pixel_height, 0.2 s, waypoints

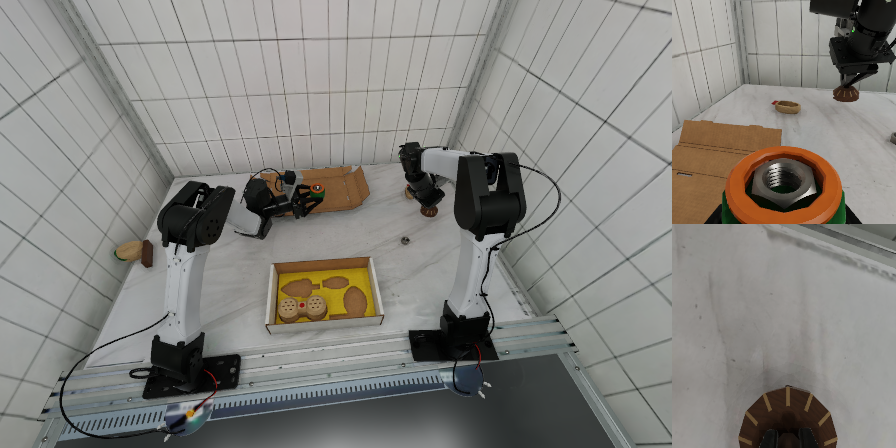R 315 596 617, 52 82 24, 46 -3 -89, 11. L -62 558 614, 93 -2 37, 37 4 -93, 48. Camera 675, 0 75 66, 100 0 0

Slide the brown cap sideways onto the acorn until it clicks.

R414195114504455503489 L316196103495502499489
